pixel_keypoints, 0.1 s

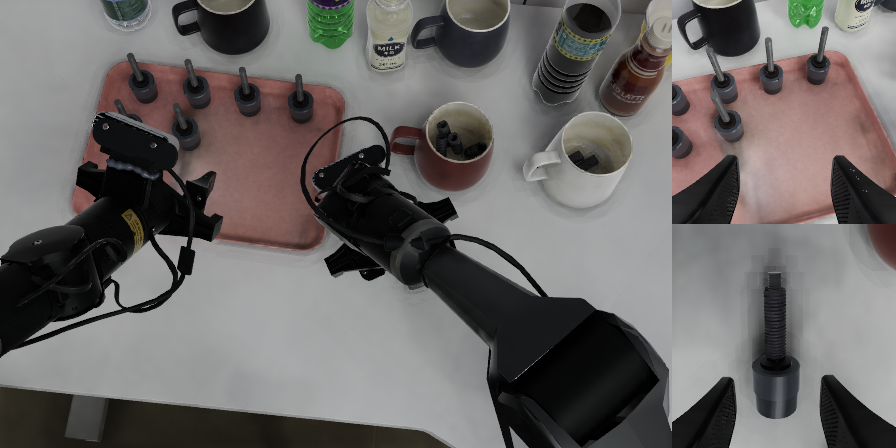R 74 28 936, 25 21 95, 88 -45 -14, 43. L -156 -52 853, 29 -41 86, 92 38 -13, 49. Camera 950, 0 -34 -94

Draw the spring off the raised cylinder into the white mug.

R547502490541558491595517491 L288496500380444500316405500
